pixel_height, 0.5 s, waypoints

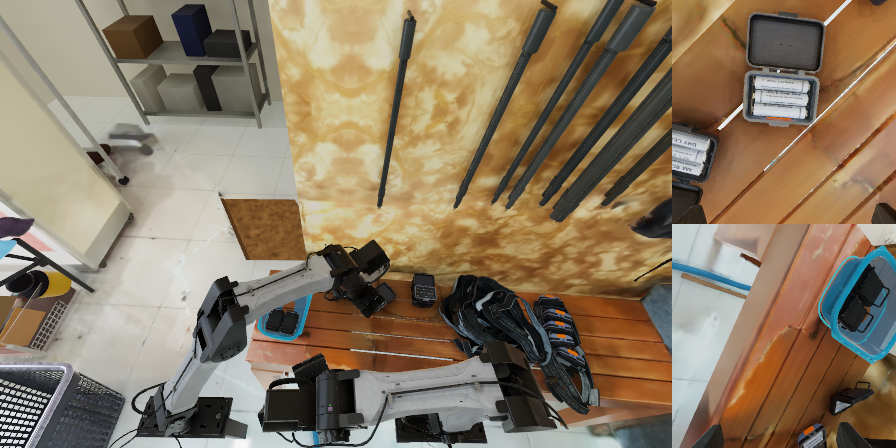R -53 697 140, -21 87 45, -37 -49 79, 63. L 74 745 347, 28 95 12, 65 -10 -75, 86. Camera 846, 0 77 64, 100 0 0

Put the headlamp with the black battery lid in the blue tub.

R313378150500500500499 L372295074507511509501
